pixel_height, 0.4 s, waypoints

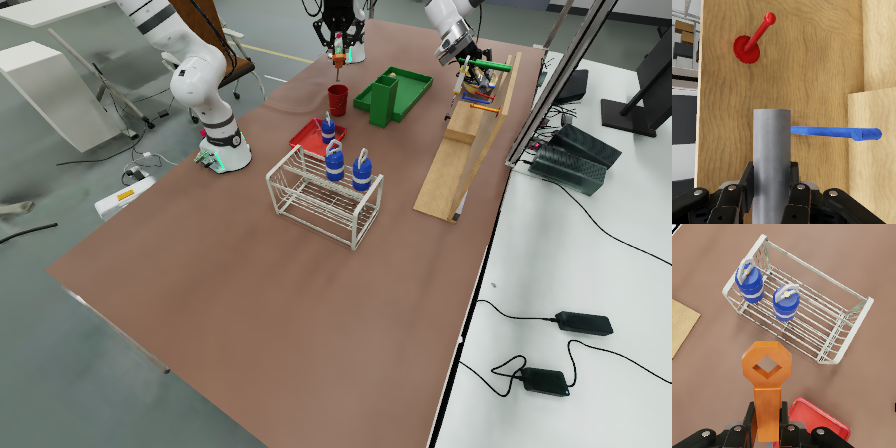R 3 345 819, 0 96 -26, -100 -1 -4, 22. L 559 532 1063, 60 58 -55, -53 80 26, 31. Camera 757, -1 80 59, 100 1 0

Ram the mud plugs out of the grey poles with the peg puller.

R339059411500500500478 L485085211500500500470
